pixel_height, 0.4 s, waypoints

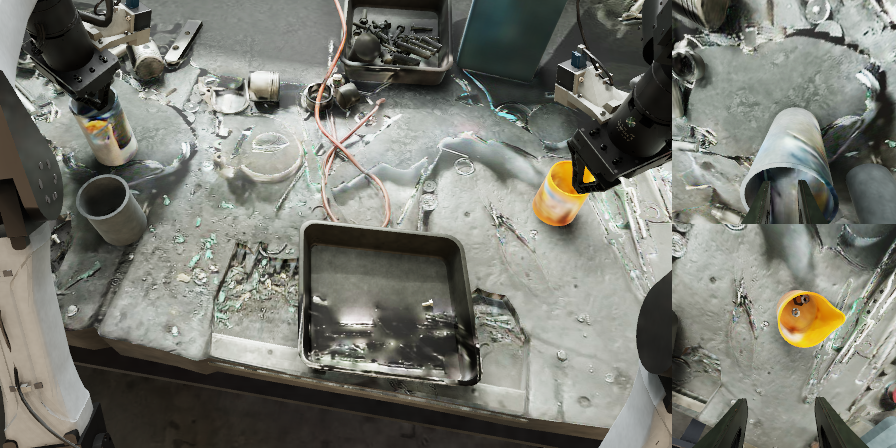R 322 553 365, 2 100 5, 90 -4 43, 49. L -305 596 507, -3 100 7, 77 7 -63, 21. Camera 707, 2 88 47, 100 -3 0

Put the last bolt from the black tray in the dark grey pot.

R599177154500500500501 L190135142503522499508
